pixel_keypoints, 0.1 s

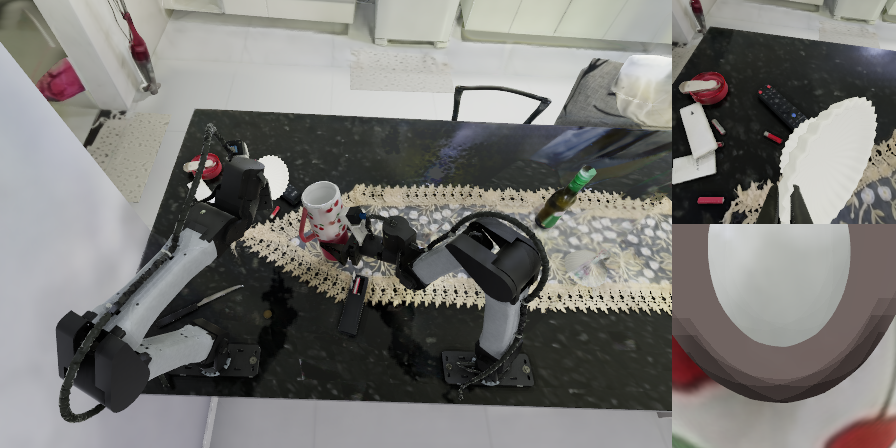R -11 24 923, -89 -25 37, 43 -72 54, 77. L -189 -90 827, -7 -42 90, 99 -12 2, 8. Camera 892, 2 -53 -85

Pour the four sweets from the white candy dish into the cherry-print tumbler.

R540534500491527512501502488 L401473523418454527411455529
